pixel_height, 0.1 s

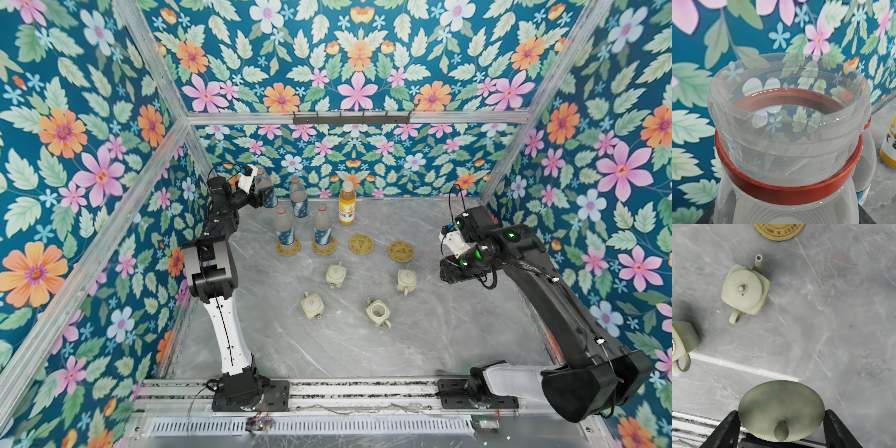R 308 662 359, -6 97 24, 97 0 26, 52. L -261 677 730, 59 16 79, 79 7 -60, 60. Camera 888, -1 78 63, 100 1 0

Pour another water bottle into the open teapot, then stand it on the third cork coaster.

R452274226500500500489 L263169307506493501486
